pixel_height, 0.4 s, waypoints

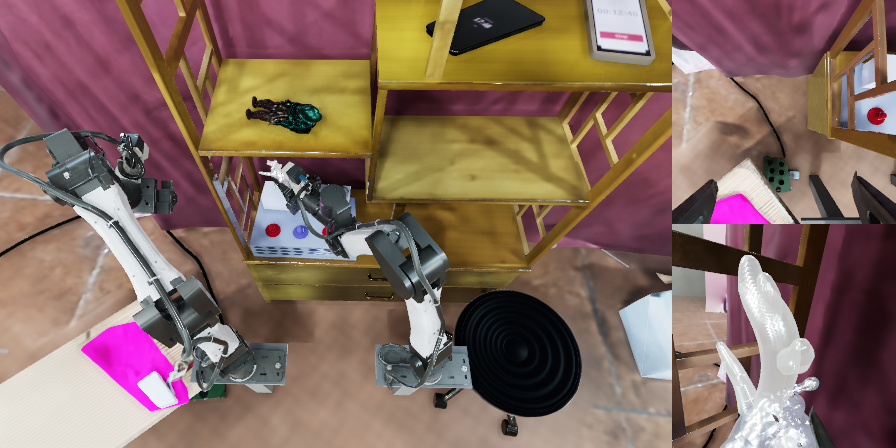R -145 780 580, -76 -8 65, 65 -16 74, 27. L -389 672 444, 1 87 49, 100 0 -3, 92. Camera 983, -1 87 49, 100 1 0

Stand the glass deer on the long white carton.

R280177195500500500497 L150198311500500500500
